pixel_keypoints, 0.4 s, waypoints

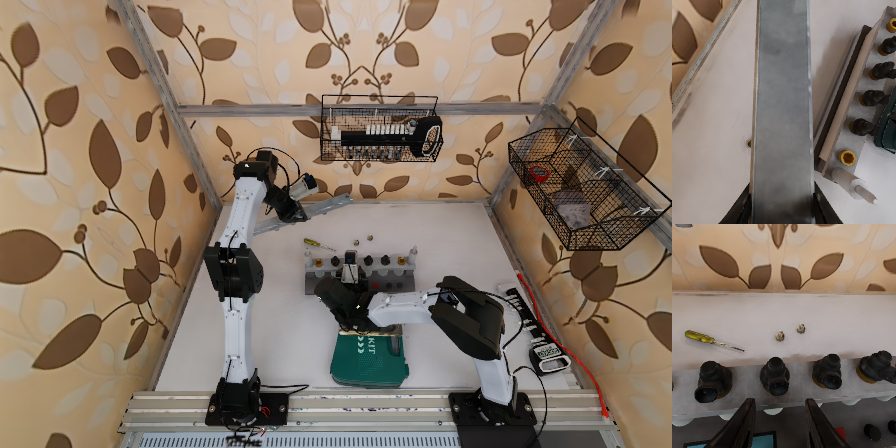R 51 138 894, 14 -50 86, 99 3 -14, 38. L -106 -29 908, 53 38 75, 42 66 -63, 38. Camera 879, -1 -67 -75

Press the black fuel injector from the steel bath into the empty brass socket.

R529611477517565476539567481 L440460500467489513465484487
